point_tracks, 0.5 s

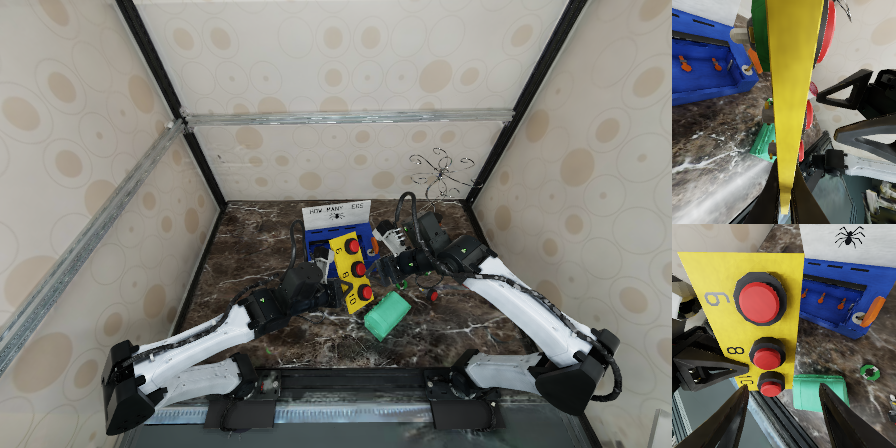R 111 121 698, -60 29 74, 71 -22 66, 71. L 31 167 700, 73 -4 68, 67 -18 -72, 8. Camera 883, -1 -65 -76
0: (415.1, 261.2, 0.608)
1: (366.9, 275.4, 0.667)
2: (387.7, 263.9, 0.728)
10: (311.8, 297.1, 0.619)
11: (351.2, 286.8, 0.690)
12: (343.9, 286.8, 0.711)

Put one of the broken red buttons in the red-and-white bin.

0: (410.8, 261.2, 0.603)
1: (360.5, 271.9, 0.659)
2: (381.4, 260.1, 0.722)
10: (311.8, 297.1, 0.619)
11: (350.2, 286.7, 0.693)
12: (345.0, 287.0, 0.708)
